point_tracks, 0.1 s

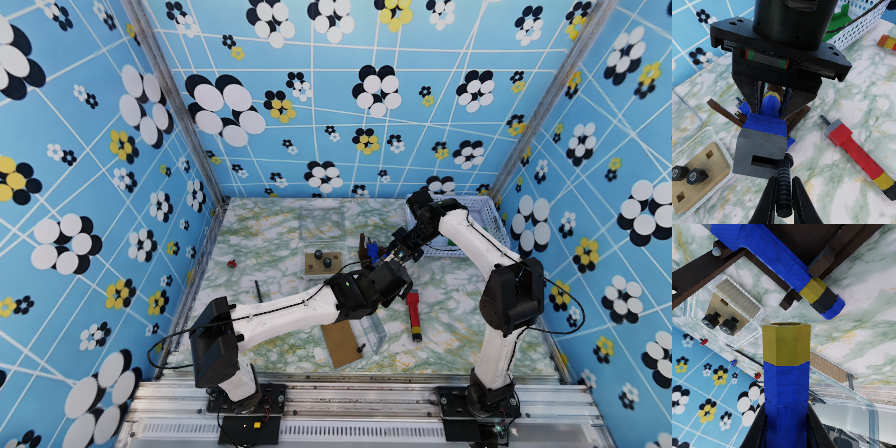R 159 103 858, -57 57 59, 62 77 -14, 26. L 130 137 766, 37 -13 92, 78 58 -23, 9. Camera 896, 0 -64 -77
0: (418.1, 236.7, 0.787)
1: (383.7, 252.4, 0.861)
2: (393.6, 264.3, 0.855)
10: (373.3, 290.5, 0.656)
11: (388.8, 278.4, 0.763)
12: (380.0, 271.7, 0.769)

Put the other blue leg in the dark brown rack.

0: (418.4, 236.8, 0.787)
1: (386.7, 255.9, 0.859)
2: (391.2, 261.2, 0.856)
10: (372.9, 288.4, 0.659)
11: (387.2, 275.7, 0.767)
12: (381.2, 271.0, 0.772)
